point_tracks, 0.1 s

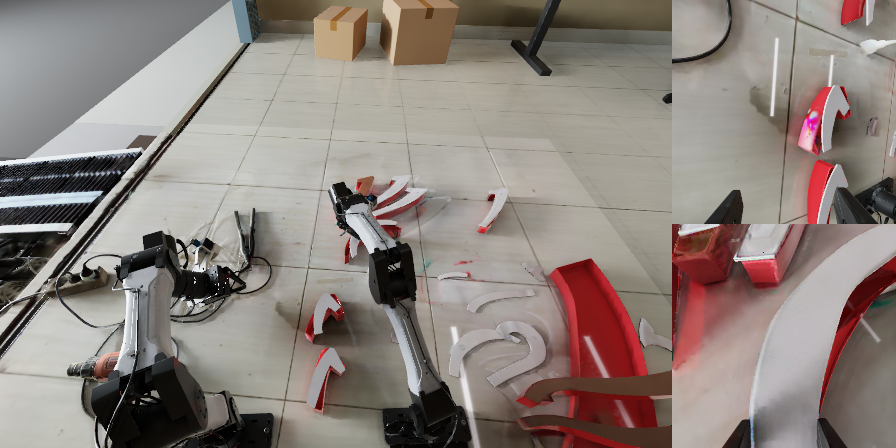R 84 23 1050, 29 26 92, 77 51 -39, 38. L -249 159 733, 51 26 82, 83 -40 -39, 53. Camera 854, 1 -67 -74
0: (351.5, 221.4, 0.939)
1: (353.4, 226.4, 1.061)
2: (366.7, 235.1, 1.038)
10: (189.0, 284.3, 0.635)
11: (244.5, 284.3, 0.719)
12: (223.7, 293.8, 0.748)

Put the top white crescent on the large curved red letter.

0: (352.0, 220.7, 0.938)
1: (354.8, 226.2, 1.059)
2: (367.0, 234.1, 1.037)
10: (189.0, 284.3, 0.635)
11: (244.7, 284.2, 0.719)
12: (223.6, 293.7, 0.748)
